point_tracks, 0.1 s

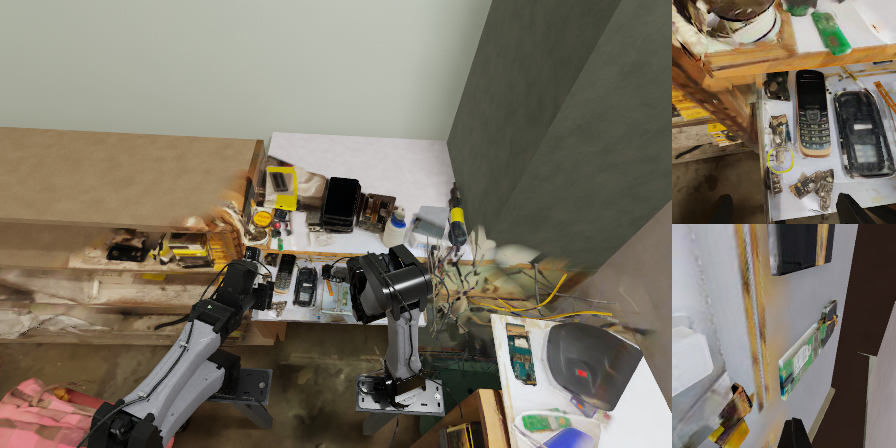R 79 112 1132, 7 -41 91, 5 -91 -41, 0. L -205 156 972, 9 -13 99, 99 16 -7, 70. Camera 1029, 3 -56 -83
0: (362.0, 283.4, 1.023)
1: (362.0, 264.2, 1.136)
2: (362.6, 258.4, 1.128)
10: (241.1, 299.2, 0.854)
11: (273.8, 287.1, 0.969)
12: (240.0, 281.3, 0.975)

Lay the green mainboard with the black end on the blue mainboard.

0: (361.6, 281.4, 1.023)
1: (360.8, 261.7, 1.135)
2: (361.3, 255.9, 1.127)
10: (241.1, 299.2, 0.854)
11: (273.8, 287.1, 0.969)
12: (239.9, 281.2, 0.975)
